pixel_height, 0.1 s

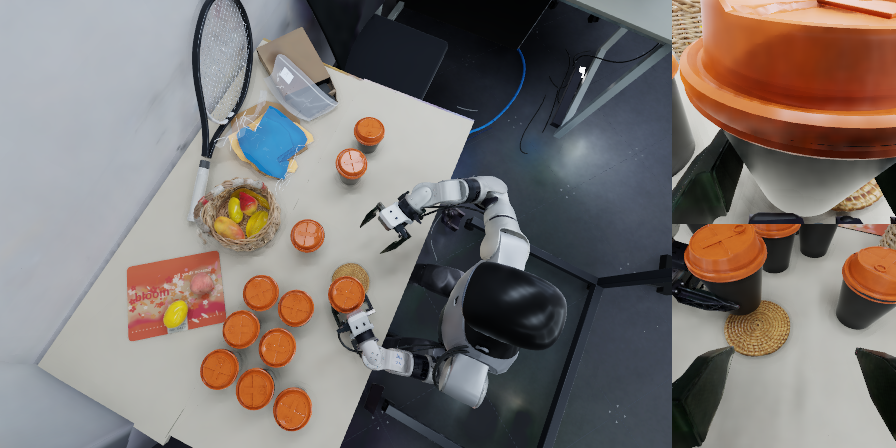R 100 830 190, -69 52 -50, -57 3 82, 81. L 28 898 53, -41 18 90, 91 0 41, 69. Camera 955, 0 96 27, 100 0 0

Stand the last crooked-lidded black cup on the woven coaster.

R374228115499514506501 L341309057501486499489
